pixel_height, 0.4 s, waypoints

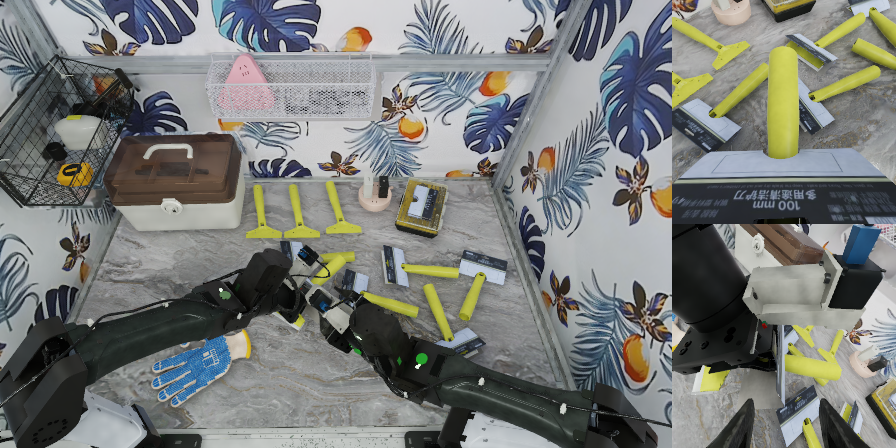R -8 698 362, -53 37 76, 63 -44 64, 50. L -62 750 416, 51 69 52, 72 0 -70, 23. Camera 883, 0 78 63, 100 0 0

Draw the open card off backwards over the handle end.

R326297172500499500499 L307290134500500500477
